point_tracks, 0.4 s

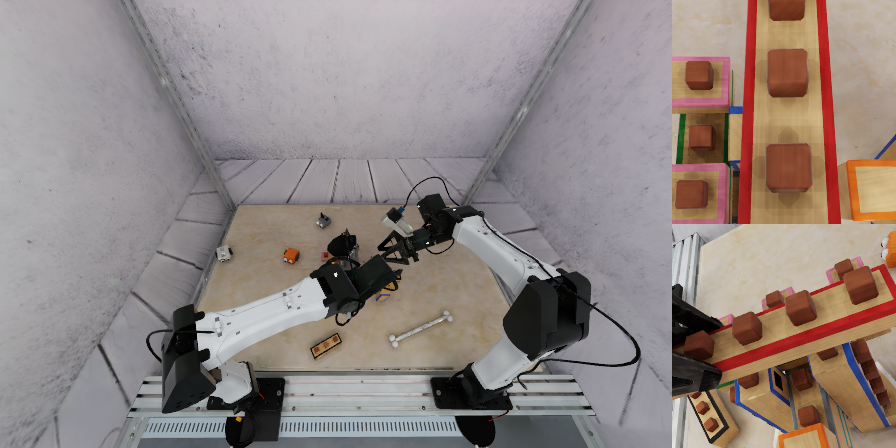R 136 84 643, -88 38 29, 12 -42 90, 56. L 42 137 626, 6 -6 100, 100 -3 -6, 31. Camera 784, 0 -65 -76
0: (423.3, 238.2, 0.608)
1: (383.5, 260.1, 0.609)
2: (381.6, 246.2, 0.677)
10: (351.1, 286.3, 0.506)
11: (359.9, 271.8, 0.624)
12: (342.0, 272.1, 0.627)

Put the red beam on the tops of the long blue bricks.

0: (420.8, 239.6, 0.616)
1: (383.0, 263.8, 0.615)
2: (380.8, 250.3, 0.685)
10: (350.1, 292.3, 0.522)
11: (350.4, 276.6, 0.641)
12: (343.5, 276.7, 0.641)
